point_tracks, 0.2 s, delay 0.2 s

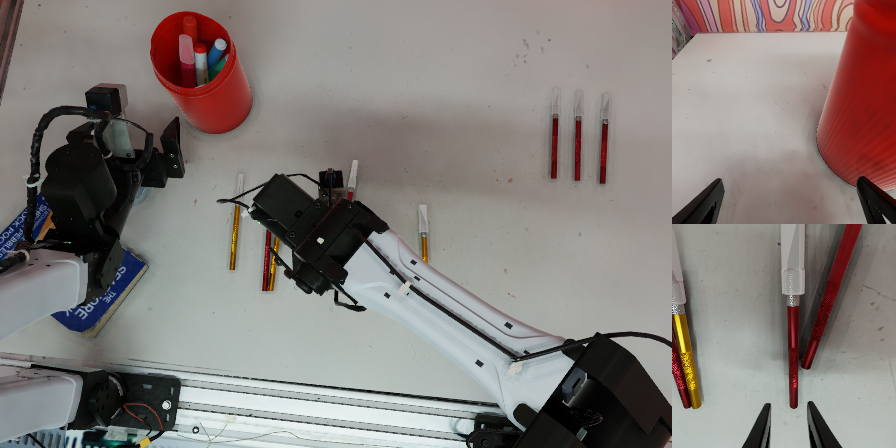R -6 58 708, -4 16 99, 100 -5 5, 25. L -275 -141 726, 6 -79 61, 100 7 0, 93. Camera 746, 0 -18 -98
0: (335.5, 257.5, 0.589)
1: (315.7, 266.7, 0.707)
2: (348.2, 265.0, 0.709)
10: (114.0, 188.1, 0.653)
11: (180.9, 127.2, 0.726)
12: (101.3, 121.5, 0.726)

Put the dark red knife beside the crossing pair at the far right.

0: (334.5, 258.2, 0.603)
1: (317.9, 269.1, 0.721)
2: (350.2, 267.3, 0.722)
10: (113.9, 188.0, 0.653)
11: (180.8, 127.1, 0.726)
12: (101.3, 121.5, 0.726)
